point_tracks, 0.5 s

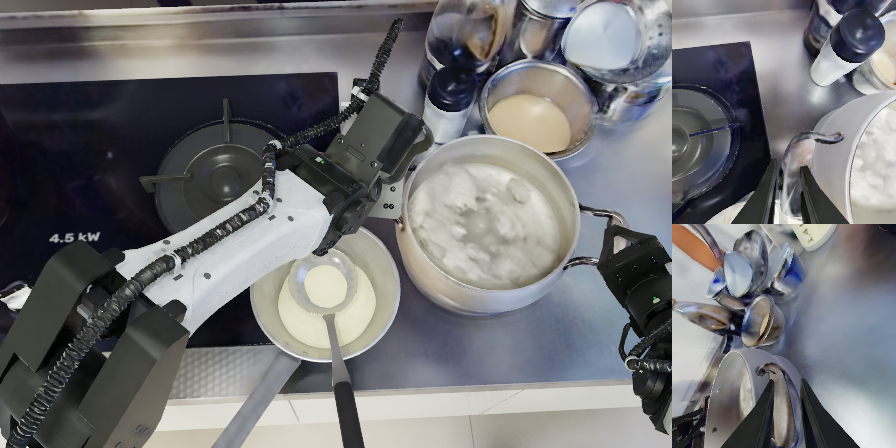R 331 20 761, -1 -57 82, 62 64 45, 25. L 36 -55 796, 16 -15 98, 98 10 -15, 21. Camera 820, 0 -38 -92
0: (664.1, 311.6, 0.662)
1: (611.7, 229.0, 0.751)
2: (628.2, 253.5, 0.771)
10: (351.7, 188.6, 0.679)
11: (382.1, 180.5, 0.793)
12: (349.0, 177.5, 0.799)

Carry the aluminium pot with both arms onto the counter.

0: (658.9, 319.9, 0.671)
1: (599.3, 231.6, 0.757)
2: (627.1, 277.3, 0.791)
10: (352.3, 192.2, 0.687)
11: (390.9, 189.9, 0.801)
12: (336.7, 184.0, 0.810)
